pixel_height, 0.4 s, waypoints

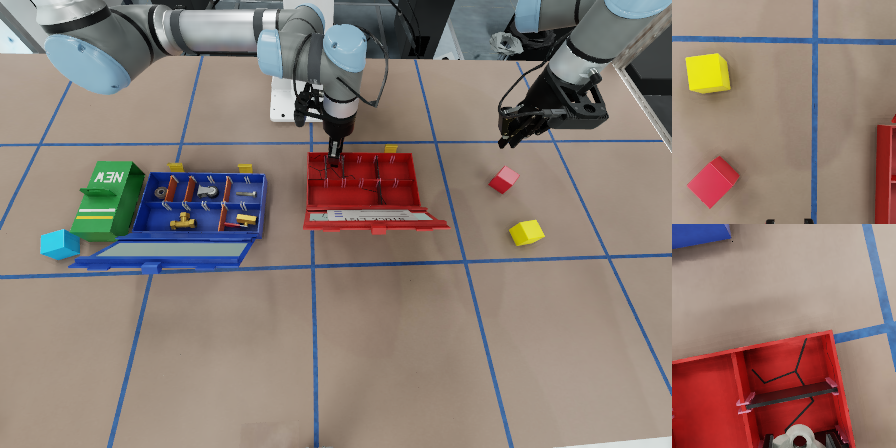R 29 623 486, -1 100 0, 15 0 99, 40. L 418 486 439, 0 100 0, -100 0 -4, 24. Camera 704, 4 91 42, 100 -5 0

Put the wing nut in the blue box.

R337150112500500500460 L509141219500500500499
